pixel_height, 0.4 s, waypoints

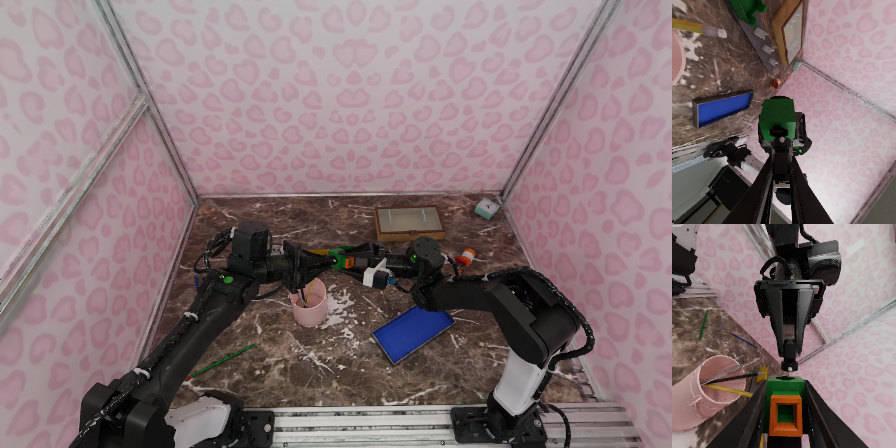R 14 650 420, -99 -9 4, 10 -78 61, 38. L -33 625 401, 84 38 38, 10 -80 59, 17. Camera 883, -1 77 63, 100 1 0

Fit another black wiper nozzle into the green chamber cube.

R344262233500500499486 L326263248499500501486
